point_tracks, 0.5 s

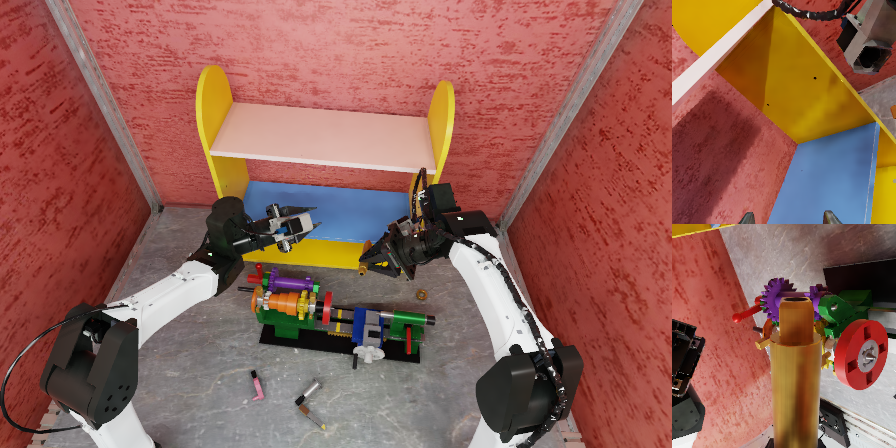R 63 78 735, -80 28 53, 52 76 38, 18. L -48 -15 762, 89 -30 33, 29 95 8, 32. Camera 882, 3 -66 -75
0: (419.7, 247.2, 0.671)
1: (362.0, 254.8, 0.728)
2: (370.8, 267.9, 0.742)
10: (260.1, 234.3, 0.722)
11: (317.3, 228.4, 0.764)
12: (310.1, 205.4, 0.760)

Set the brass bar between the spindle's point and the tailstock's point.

0: (422.6, 242.3, 0.645)
1: (362.9, 250.0, 0.701)
2: (367.3, 256.9, 0.711)
10: (268.9, 235.4, 0.729)
11: (327.9, 236.3, 0.743)
12: (324.0, 214.4, 0.719)
